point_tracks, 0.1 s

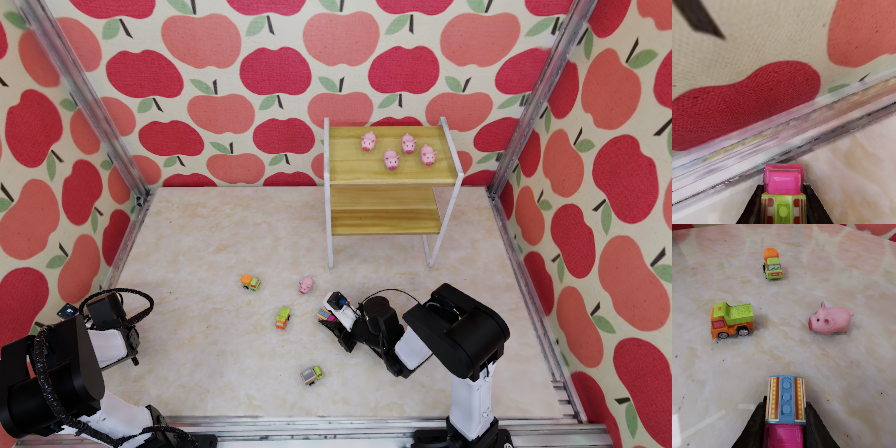R -18 237 921, -76 -9 64, 53 -66 53, 27. L -578 274 893, -72 18 68, 38 -71 59, 28. Camera 890, 0 -63 -78
0: (367.9, 331.9, 0.844)
1: (323.7, 325.9, 0.908)
2: (333.7, 311.0, 0.933)
10: (113.5, 338.7, 0.812)
11: (105.7, 328.3, 0.907)
12: (90.7, 345.9, 0.879)

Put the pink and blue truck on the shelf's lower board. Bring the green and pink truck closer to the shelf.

0: (369.9, 328.0, 0.811)
1: (326.8, 317.1, 0.885)
2: (337.8, 304.5, 0.906)
10: (103.7, 336.9, 0.782)
11: (99.9, 323.7, 0.881)
12: (84.5, 339.0, 0.857)
